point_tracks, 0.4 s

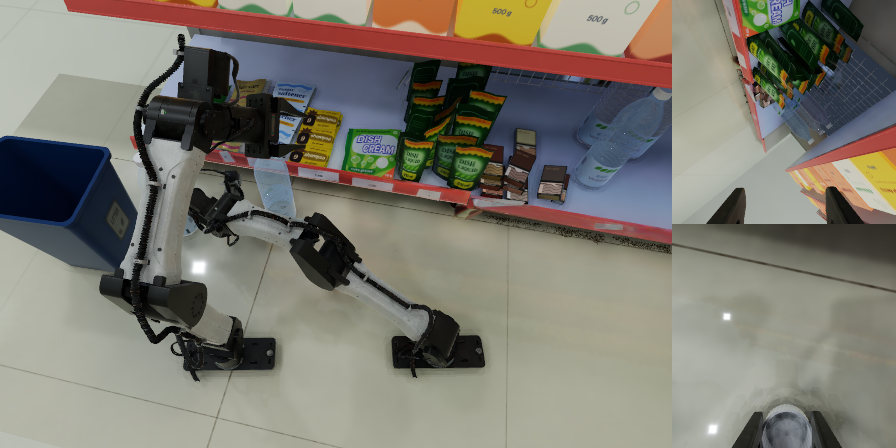R -254 -31 1095, 0 -18 98, 100 -3 -1, 29. L -65 -164 724, 77 -6 64, 7 -98 -18, 48. Camera 961, -2 -49 -87
0: (229.1, 219.8, 0.977)
1: (231.8, 212.6, 1.095)
2: (250.0, 212.1, 1.095)
10: (236.6, 124.3, 0.647)
11: (300.3, 111.1, 0.718)
12: (298.1, 150.3, 0.730)

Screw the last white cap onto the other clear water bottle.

0: (229.0, 220.1, 0.976)
1: (237.3, 212.9, 1.095)
2: (244.8, 212.7, 1.094)
10: (241.1, 129.6, 0.649)
11: (302.1, 121.6, 0.729)
12: (300.3, 160.0, 0.732)
